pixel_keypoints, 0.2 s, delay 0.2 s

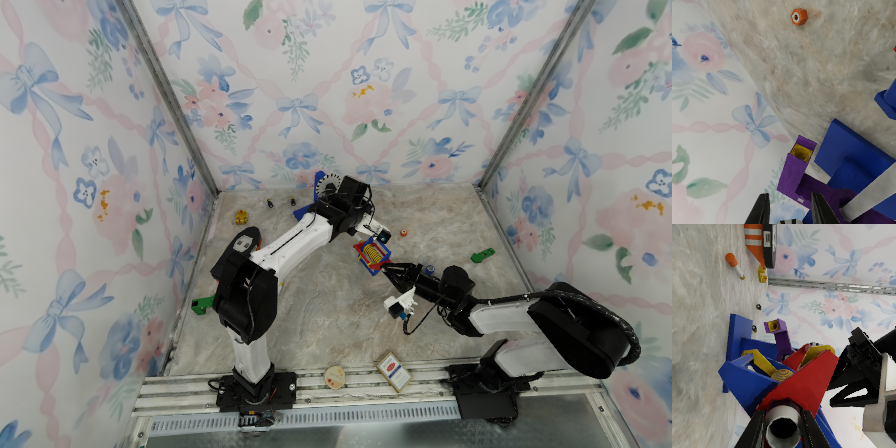R 146 129 794, -84 -36 41, -11 -62 -78, 21. L 81 -32 838, 39 -9 92, -51 81 29, 24. Camera 859, 1 -62 -78

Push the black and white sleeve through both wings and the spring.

R592597497551570487551566507 L513488500524491499529477502
